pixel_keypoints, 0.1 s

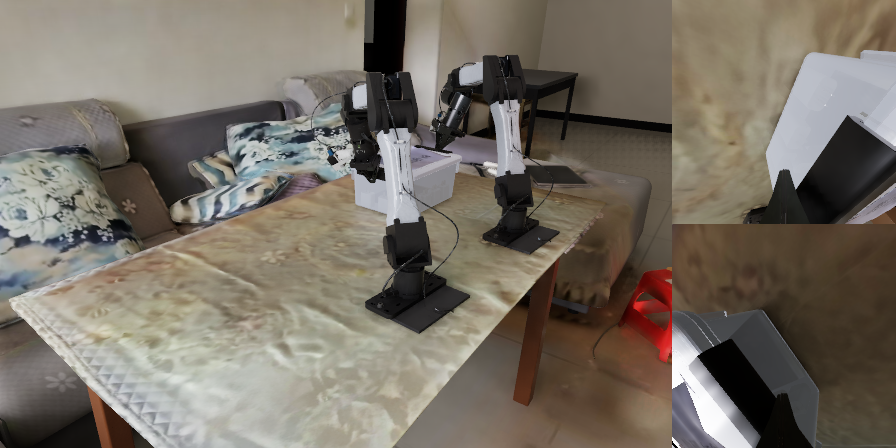R 332 -239 1657, -38 86 34, 91 28 30, 0. L 102 -127 1429, 25 75 61, 32 -66 68, 0. Camera 553, 0 -92 -39

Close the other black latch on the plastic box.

R615345500596395497601398497 L531377507543426508541432509
